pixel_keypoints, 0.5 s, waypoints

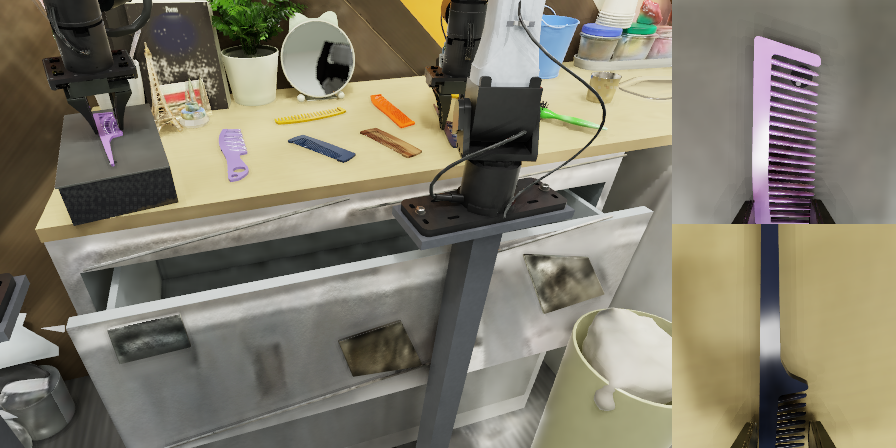R 202 -176 769, 0 82 57, 100 -2 2, 28. L -325 -143 627, -10 71 69, 86 -29 42, 30. Camera 302, -1 -83 -56

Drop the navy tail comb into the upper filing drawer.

R625249507609356503620355502 L259167397298315392282315423
